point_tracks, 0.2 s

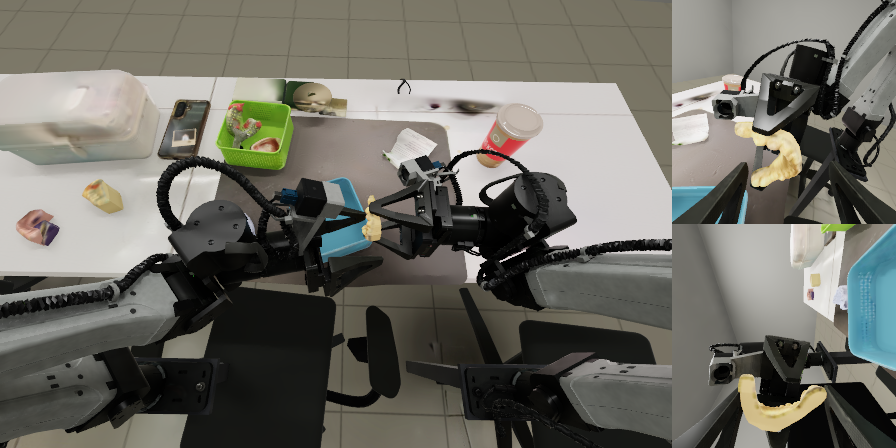R 55 -4 406, -100 -6 1, -1 45 89, 72. L 40 19 393, 97 -15 17, 22 78 -59, 72. Camera 546, 1 -40 -92
0: (459.9, 225.8, 0.405)
1: (379.6, 204.4, 0.365)
2: (370.9, 234.5, 0.447)
10: (276.7, 253.0, 0.373)
11: (375.3, 267.4, 0.366)
12: (356.2, 212.8, 0.420)

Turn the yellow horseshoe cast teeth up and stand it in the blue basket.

0: (459.9, 225.9, 0.405)
1: (379.3, 205.6, 0.368)
2: (371.1, 234.0, 0.445)
10: (279.0, 251.0, 0.369)
11: (379.0, 264.5, 0.360)
12: (359.2, 209.6, 0.414)
